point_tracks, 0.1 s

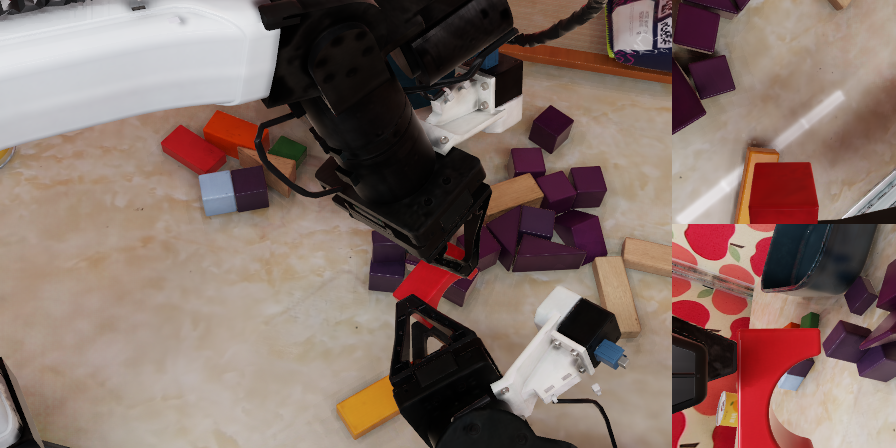R 61 72 641, -30 -65 70, 41 58 71, 28. L 72 13 632, 40 56 73, 64 40 -66, 49. Camera 699, 0 -54 -84
0: (488.3, 460.5, 0.557)
1: (408.0, 306.0, 0.624)
2: (430.7, 338.8, 0.658)
10: (375.3, 137.2, 0.545)
11: (471.6, 263.1, 0.610)
12: (403.3, 223.7, 0.655)

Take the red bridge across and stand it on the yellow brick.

0: (488.3, 460.4, 0.557)
1: (410.8, 309.9, 0.628)
2: (428.0, 334.9, 0.654)
10: (388.2, 153.6, 0.558)
11: (478.0, 277.0, 0.623)
12: (408.3, 236.7, 0.668)
